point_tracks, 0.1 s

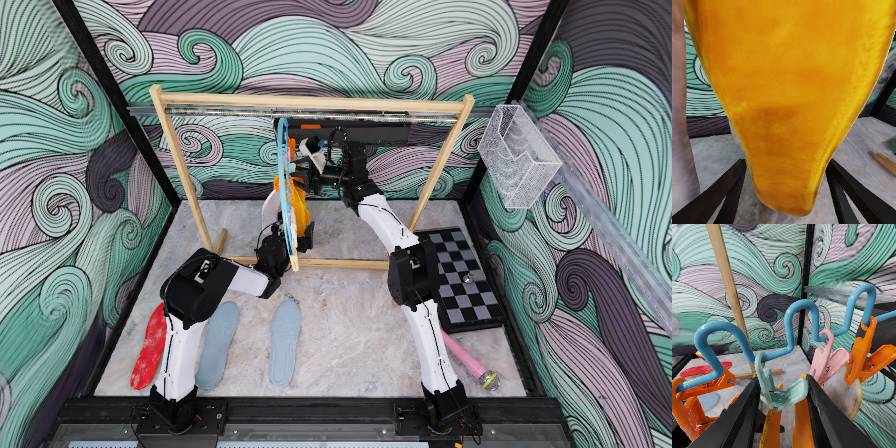R -123 -146 846, -98 -15 14, 21 -75 62, 42. L -115 -4 983, 30 -70 65, 95 17 -26, 79. Camera 880, 0 -65 -76
0: (333.9, 176.5, 0.829)
1: (287.6, 178.3, 0.827)
2: (294.4, 163.6, 0.865)
10: (284.7, 251.3, 0.905)
11: (314.5, 225.4, 0.971)
12: (285.8, 220.2, 0.996)

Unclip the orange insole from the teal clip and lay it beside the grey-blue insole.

0: (333.9, 176.5, 0.829)
1: (287.6, 178.4, 0.827)
2: (294.5, 163.6, 0.866)
10: (284.7, 251.4, 0.905)
11: (314.6, 225.4, 0.970)
12: (285.8, 220.3, 0.996)
